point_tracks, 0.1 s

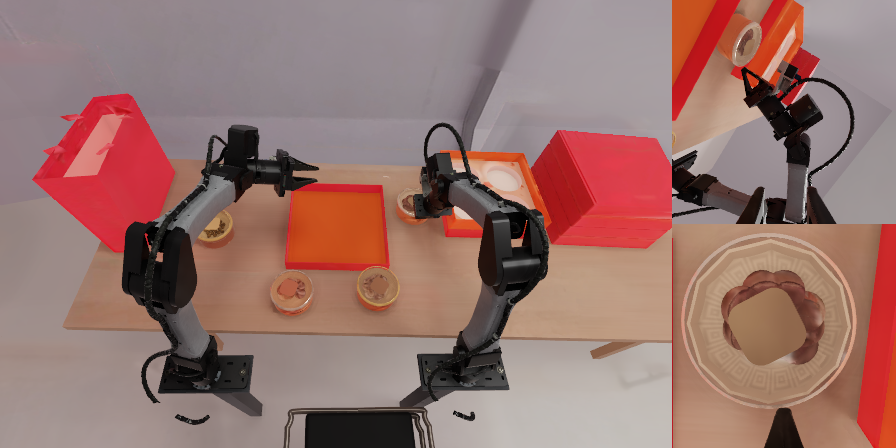R 261 -33 1039, -4 23 97, 100 -5 6, 0. L -56 -122 859, 92 -1 38, 14 -92 -38, 27. Camera 909, 3 -56 -83
0: (437.1, 201.0, 0.923)
1: (420.6, 213.1, 1.039)
2: (427.3, 212.7, 1.040)
10: (264.1, 172.2, 0.813)
11: (314.4, 165.0, 0.850)
12: (312.1, 183.6, 0.868)

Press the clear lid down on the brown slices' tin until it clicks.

0: (438.9, 198.8, 0.906)
1: (422.1, 211.3, 1.022)
2: (428.8, 211.0, 1.023)
10: (264.1, 172.2, 0.813)
11: (314.3, 164.8, 0.850)
12: (312.0, 183.8, 0.868)
